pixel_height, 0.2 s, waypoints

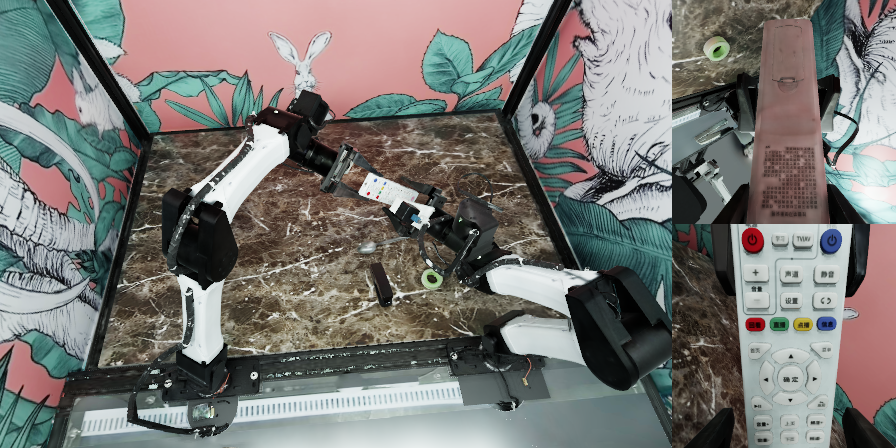R 121 664 475, -70 9 70, 49 -66 57, 71. L 58 601 458, 87 39 -29, 48 -66 58, 48. Camera 853, -1 85 52, 100 2 0

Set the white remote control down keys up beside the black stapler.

R397197189500500500501 L370185252502499501456
